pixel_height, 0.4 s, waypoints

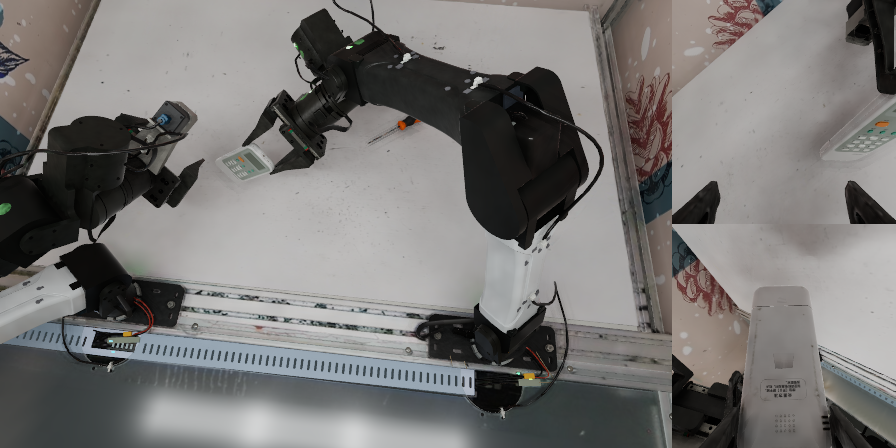R -116 582 354, -78 55 -31, 63 63 -46, 56. L -241 555 353, 29 55 79, 73 41 -55, 81. Camera 719, 0 93 38, 100 0 0

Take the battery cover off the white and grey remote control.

R247154127545495486489 L152134160473474492501
